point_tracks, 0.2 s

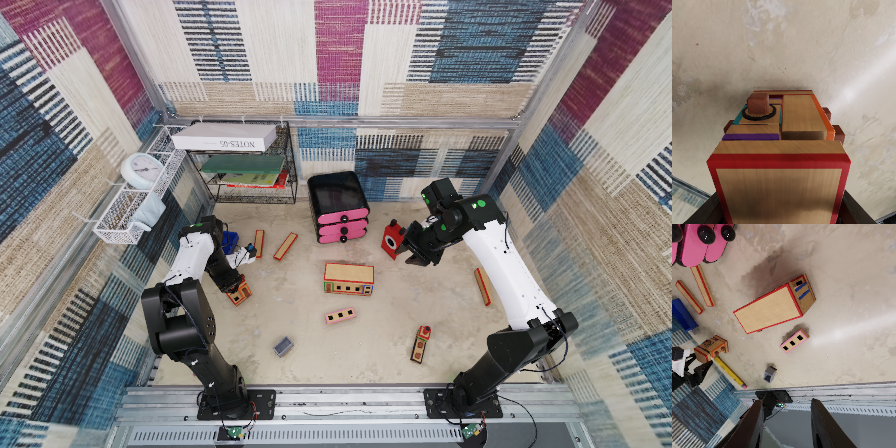R 177 82 748, -44 46 77, 74 67 3, 35. L -336 183 891, -2 64 77, 69 57 -46, 63. Camera 911, 1 -63 -78
0: (436.1, 235.8, 0.655)
1: (395.8, 248.4, 0.747)
2: (411.2, 262.3, 0.749)
10: (216.5, 262.0, 0.799)
11: (235.2, 291.7, 0.872)
12: (221.6, 274.1, 0.910)

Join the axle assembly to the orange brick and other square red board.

0: (436.1, 235.8, 0.656)
1: (395.8, 248.4, 0.747)
2: (411.2, 262.3, 0.749)
10: (214.6, 259.2, 0.793)
11: (230.5, 284.6, 0.877)
12: (223.4, 275.6, 0.896)
